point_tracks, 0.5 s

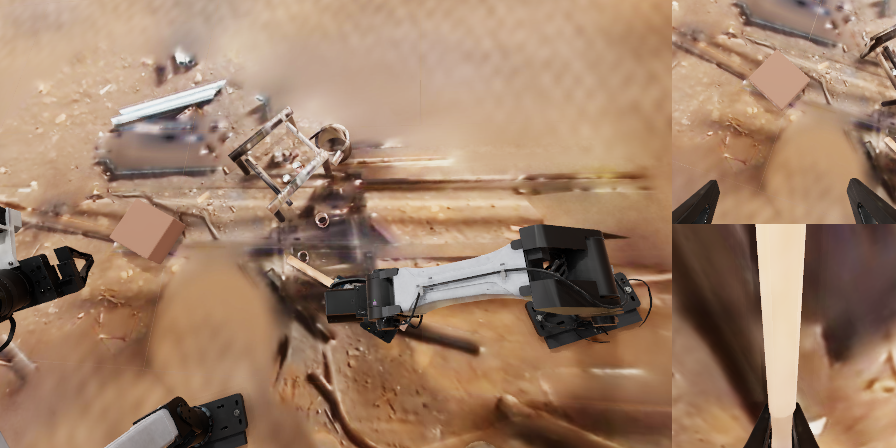R 107 190 816, 13 35 93, 52 -82 23, 15. L -437 72 623, 0 -16 99, 96 -29 -4, 94. Camera 855, -14 -33 -94
0: (387.1, 307.5, 0.705)
1: (383.7, 323.8, 0.812)
2: (392.0, 308.9, 0.820)
10: (-6.0, 295.3, 0.505)
11: (92.4, 259.1, 0.621)
12: (25.3, 279.8, 0.626)

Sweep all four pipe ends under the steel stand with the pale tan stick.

0: (401.1, 282.5, 0.702)
1: (394.7, 298.7, 0.812)
2: (400.5, 290.8, 0.816)
10: (-6.0, 295.4, 0.505)
11: (92.5, 259.1, 0.621)
12: (25.3, 279.8, 0.626)
